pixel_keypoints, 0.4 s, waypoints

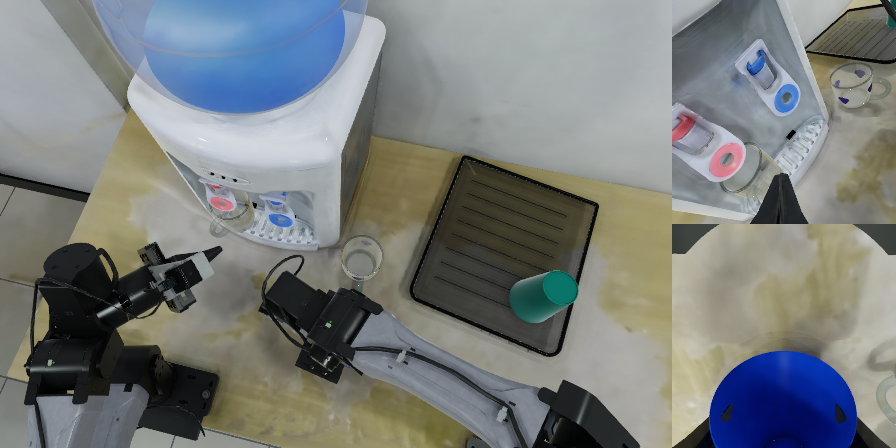R -10 185 723, -7 28 96, 41 -87 29, 75. L -185 42 665, 73 -44 52, 43 89 15, 0. Camera 806, 0 -35 -94

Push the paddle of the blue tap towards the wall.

R500678453470680475499624454 L300604486381551487375534487
